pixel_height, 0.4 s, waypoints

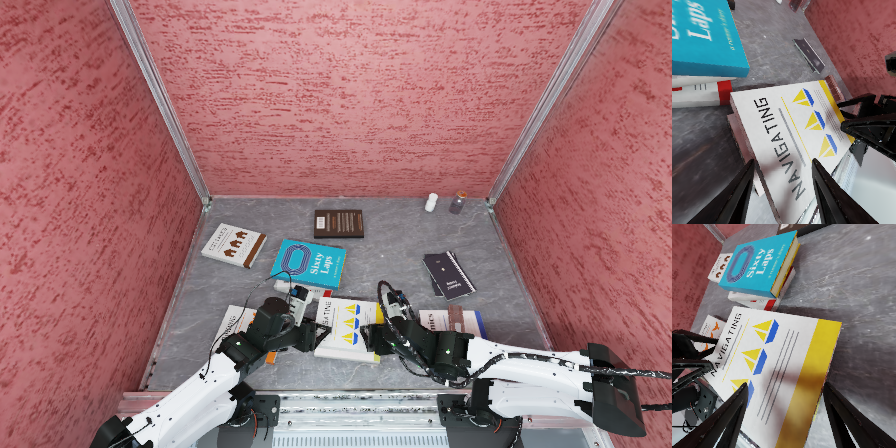R 111 809 307, -47 69 55, 88 42 23, 73. L -35 817 315, 72 57 39, 69 -54 -48, 58. Camera 925, 1 77 63, 100 -1 0

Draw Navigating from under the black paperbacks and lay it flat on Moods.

R359327106508501524499 L329331093505514488499
